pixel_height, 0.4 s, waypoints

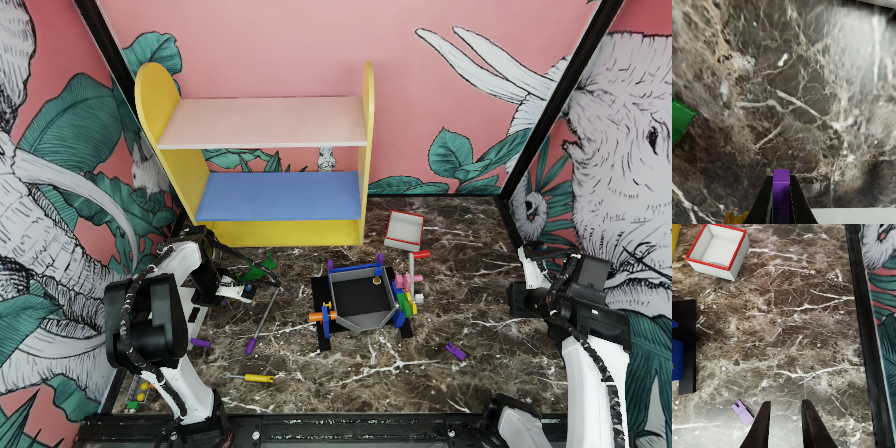R 389 657 352, 1 77 64, 100 -1 0, 20. L -316 828 418, 2 100 0, -13 0 -99, 10. Camera 878, 0 77 64, 100 0 0

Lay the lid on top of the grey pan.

R515292221500500500499 L230281119501449485490
